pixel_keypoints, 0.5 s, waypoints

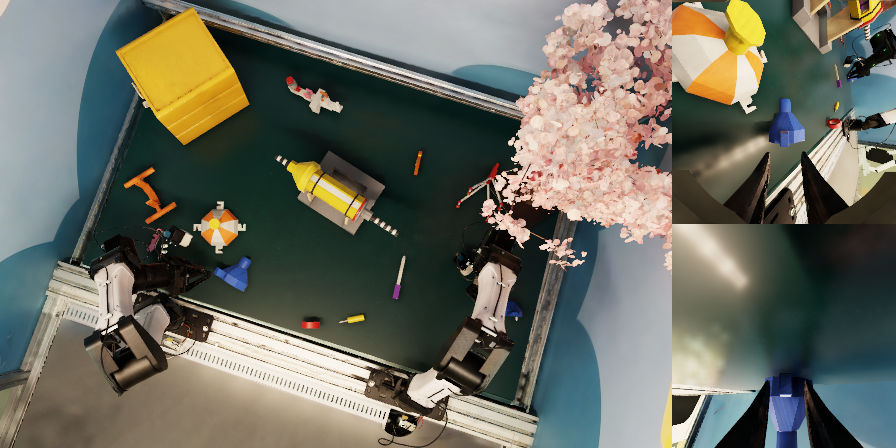R 391 186 1369, 32 49 81, 76 -64 9, 35. L -324 117 1336, 79 -3 61, 59 27 -76, 34. Camera 1404, 0 -13 -99

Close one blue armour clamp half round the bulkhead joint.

R652583501653616502659608499 L318578500372577501364567498
